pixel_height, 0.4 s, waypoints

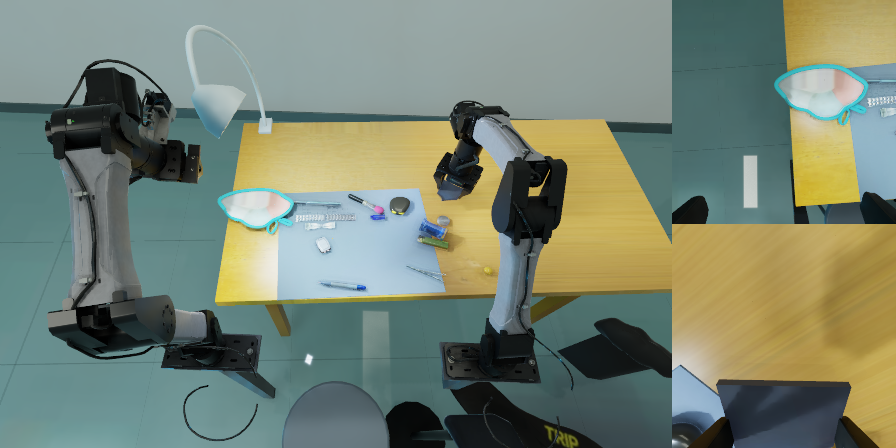R 316 811 583, 0 100 -3, 84 -2 -54, 57. L -305 553 444, 1 88 47, 100 1 -4, 92. Camera 873, 1 86 50, 100 -1 0

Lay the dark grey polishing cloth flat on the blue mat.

R454185085502500500494
